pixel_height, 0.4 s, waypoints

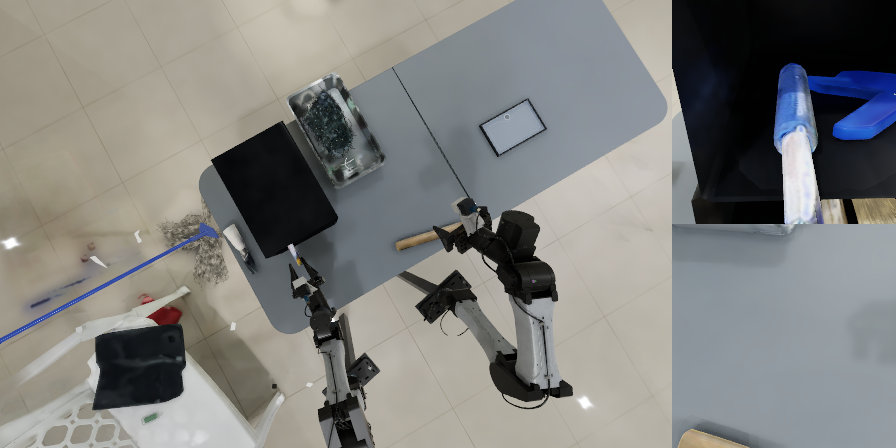R 331 706 50, -36 78 51, 82 1 57, 94. L -112 793 -82, -48 8 88, 88 0 48, 39. Camera 960, 1 100 5, 100 -1 0

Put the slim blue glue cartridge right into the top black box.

R450220254500500500501 L300264165500500500499
